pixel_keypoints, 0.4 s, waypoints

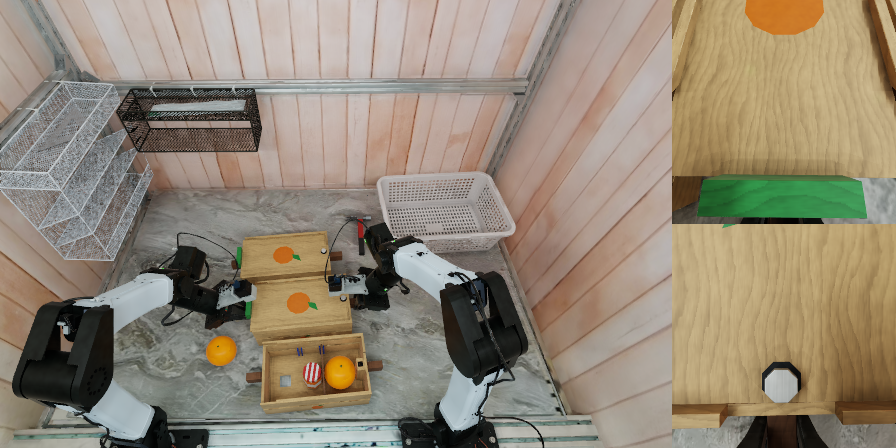R 54 200 897, -42 61 67, -9 -77 63, 16. L -220 219 881, 71 40 58, 9 77 -63, 16. Camera 882, 0 -63 -77

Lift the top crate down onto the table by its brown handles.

R544588509521629515520618503 L369617510412642516413631505
